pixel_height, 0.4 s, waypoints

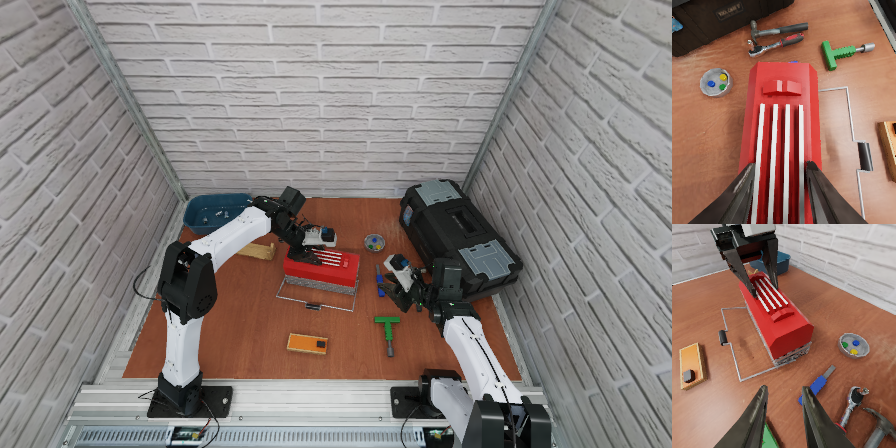R 139 726 391, -68 47 56, 64 0 77, 33. L -46 742 488, 61 79 -6, -20 8 -98, 42. Camera 886, 0 77 64, 100 -1 0

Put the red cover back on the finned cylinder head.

R385282160500500500499 L320255143499500501458
